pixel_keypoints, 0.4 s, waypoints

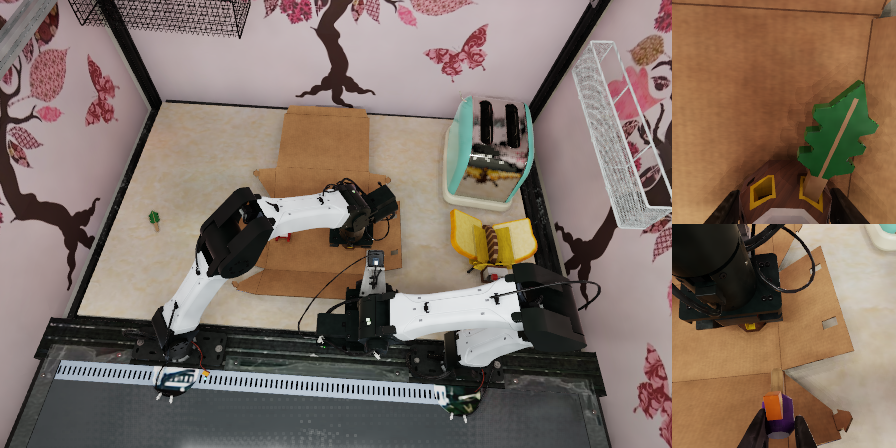R 73 124 846, 4 -40 92, 100 5 -2, 17. L 37 39 1012, 0 26 97, 100 5 -2, 53. Camera 915, 2 -50 -87

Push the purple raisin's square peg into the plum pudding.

R536637500526586500540587500 L516502476531522478498520478
